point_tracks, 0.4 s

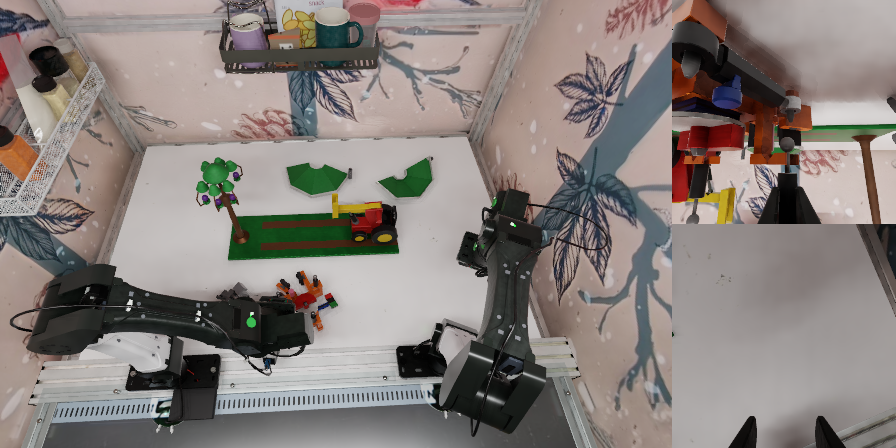R 316 83 827, 12 26 96, 92 33 -20, 37. L -132 179 849, 7 -21 98, -100 -7 5, 11. Camera 893, 0 -55 -83
0: (490.6, 250.6, 0.712)
1: (462.9, 256.1, 0.833)
2: (487.9, 264.9, 0.821)
10: (266.2, 325.3, 0.732)
11: (272.6, 300.2, 0.850)
12: (285.8, 301.2, 0.848)

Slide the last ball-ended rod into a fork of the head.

0: (490.7, 250.5, 0.712)
1: (462.9, 256.0, 0.832)
2: (487.9, 264.9, 0.821)
10: (270.2, 324.0, 0.734)
11: (277.5, 299.3, 0.852)
12: (286.1, 299.9, 0.851)
